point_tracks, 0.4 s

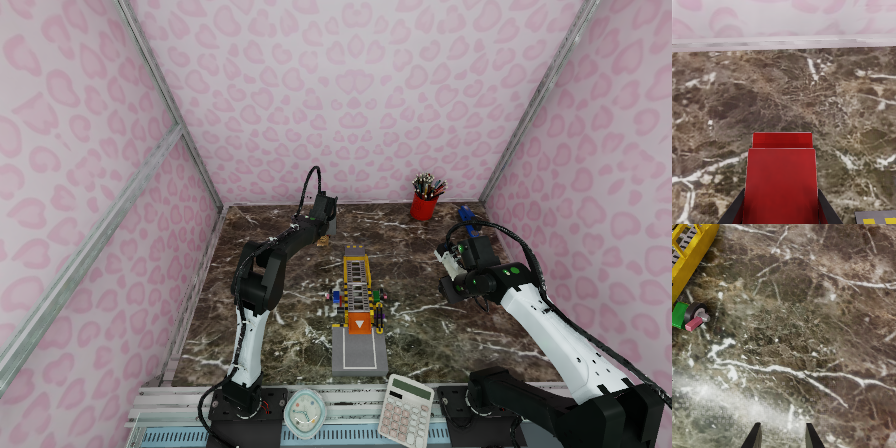R 308 179 780, -13 29 95, 94 -28 21, 28. L -47 -1 1029, 5 -6 100, 100 1 -4, 40. Camera 876, -2 -65 -76
0: (470.8, 284.1, 0.667)
1: (438.3, 290.6, 0.775)
2: (453.0, 285.0, 0.786)
10: (320.1, 225.9, 0.910)
11: (331.5, 223.7, 1.028)
12: (315.4, 223.6, 1.031)

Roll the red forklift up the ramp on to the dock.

0: (470.8, 284.1, 0.667)
1: (438.4, 290.6, 0.775)
2: (452.9, 285.0, 0.786)
10: (339.4, 228.1, 0.914)
11: (345.7, 225.5, 1.033)
12: (333.1, 225.7, 1.034)
